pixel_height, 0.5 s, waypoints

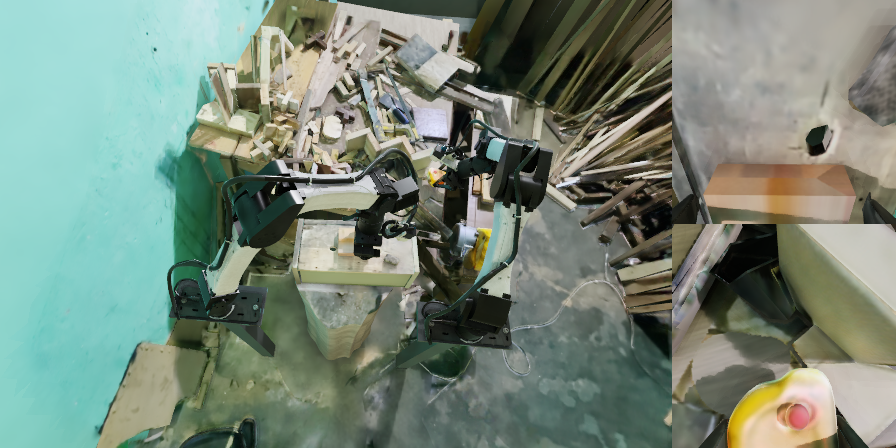R 353 971 671, -57 79 24, 39 0 92, 55. L 91 853 389, -1 100 -2, -7 -2 -100, 91. Camera 1020, 2 89 46, 100 -2 0

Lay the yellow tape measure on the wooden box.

R438178046499500500494 L364228215503499494501
